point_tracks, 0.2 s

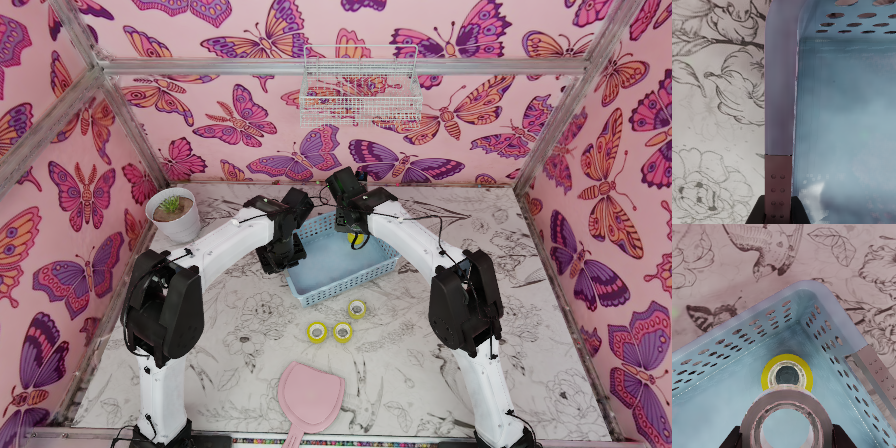R 53 -6 892, 5 6 100, 99 9 -6, 45. L -131 104 855, -8 47 88, 90 -34 26, 12. Camera 815, -1 -62 -79
0: (357.1, 218.0, 0.773)
1: (344.2, 220.5, 0.894)
2: (369.1, 222.8, 0.891)
10: (280.1, 246.0, 0.749)
11: (289.2, 263.4, 0.859)
12: (277.0, 268.3, 0.851)

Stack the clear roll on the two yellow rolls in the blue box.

0: (356.4, 219.1, 0.802)
1: (346.7, 221.6, 0.923)
2: (365.4, 223.3, 0.920)
10: (280.1, 246.0, 0.749)
11: (287.0, 264.4, 0.858)
12: (279.4, 267.4, 0.852)
